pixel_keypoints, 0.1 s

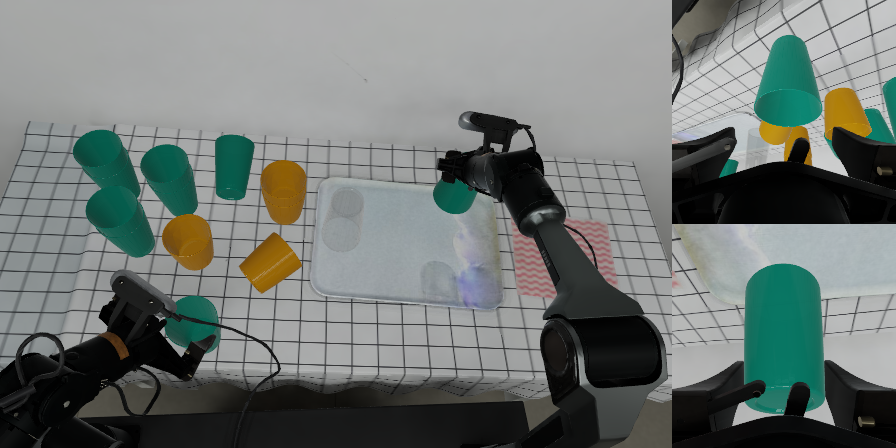R 243 -98 836, 2 -13 99, -98 -17 0, 64. L -229 144 669, 31 -11 94, -84 -50 22, 99. Camera 838, 8 -45 -89

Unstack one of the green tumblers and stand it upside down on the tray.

R652426512644428510621421511 L286690516315609512378678514
